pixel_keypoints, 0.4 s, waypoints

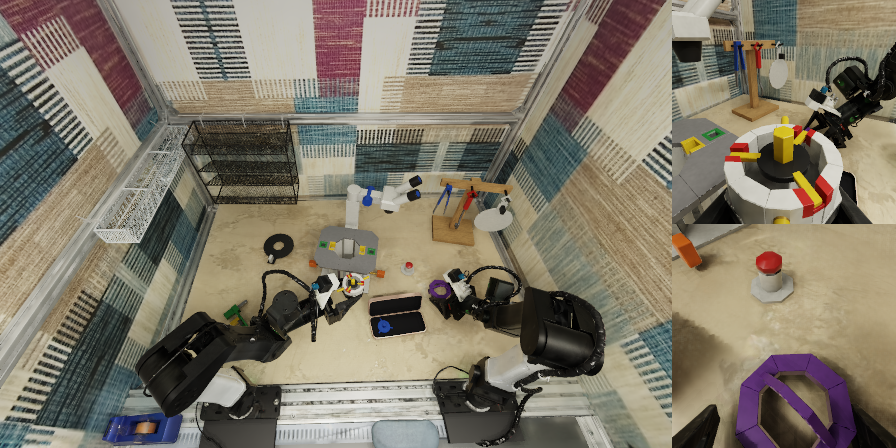R 346 227 925, -51 -13 85, 80 -45 41, 83. L 38 176 754, 89 -36 28, 45 69 -57, 56. Camera 884, -1 -63 -77

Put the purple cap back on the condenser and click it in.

R639621503597611510616588500 L473628500520614503508583497
